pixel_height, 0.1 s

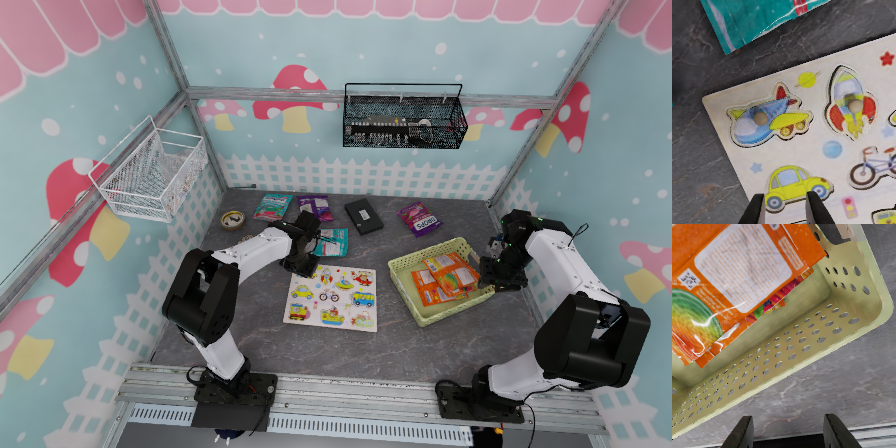R 430 689 354, 0 100 -2, 97 -1 -23, 43. L -90 755 439, 7 98 19, 92 1 -39, 24. Camera 833, 1 77 64, 100 -1 0

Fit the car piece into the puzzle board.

R489287143500500500501 L292251092501504501501
